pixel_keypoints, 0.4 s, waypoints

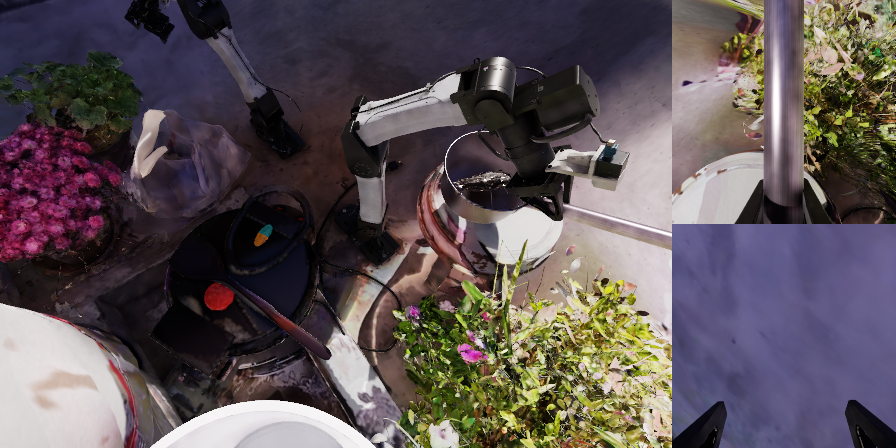R -624 -646 1231, -38 14 91, 86 41 30, 86. L 369 -24 602, 58 74 33, -65 67 -35, 25. Camera 943, 0 -45 -89

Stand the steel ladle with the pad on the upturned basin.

R314180500302204501332228499 L721399539744490539750479524
